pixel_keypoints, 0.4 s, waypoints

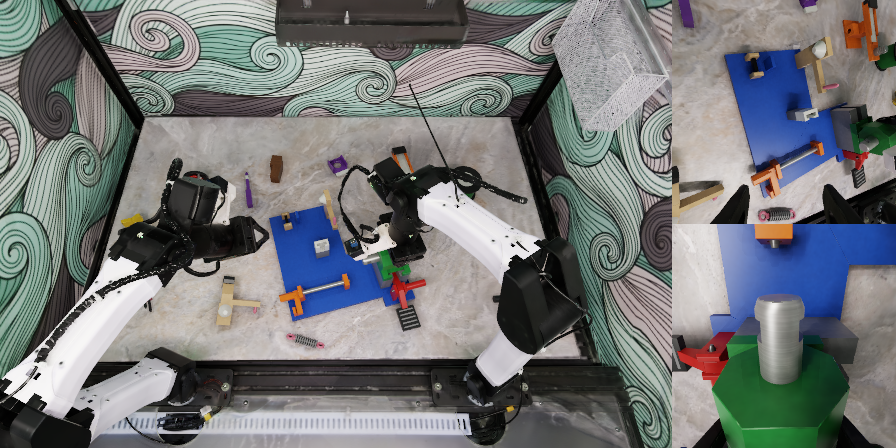R 128 60 850, -3 48 88, -28 -85 46, 58. L -161 28 767, 44 0 90, 87 -23 -43, 51. Camera 890, 1 -48 -88

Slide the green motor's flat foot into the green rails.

R574516487569572493563550474 L373525500433514498403527502
